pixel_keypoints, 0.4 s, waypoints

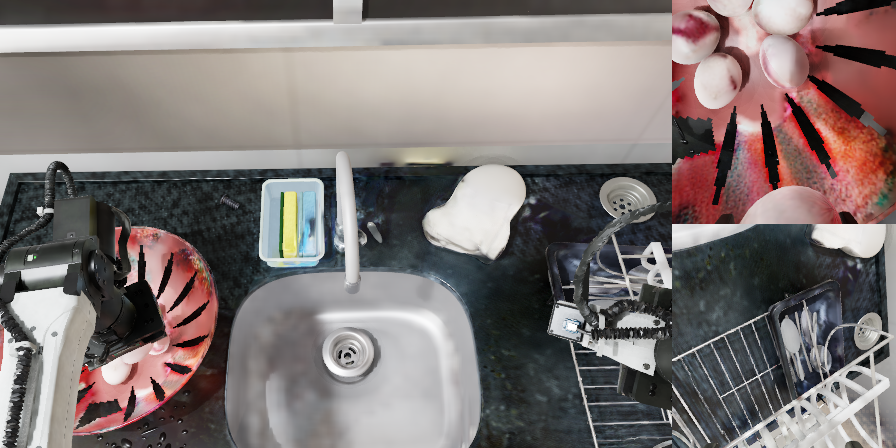R 303 113 621, 3 2 100, 24 -97 1, 56. L -254 146 780, 0 42 91, 90 -40 19, 47. Camera 912, -1 -49 -87

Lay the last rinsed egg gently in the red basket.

R862704497791728497809611498 L261645544315673535271709533
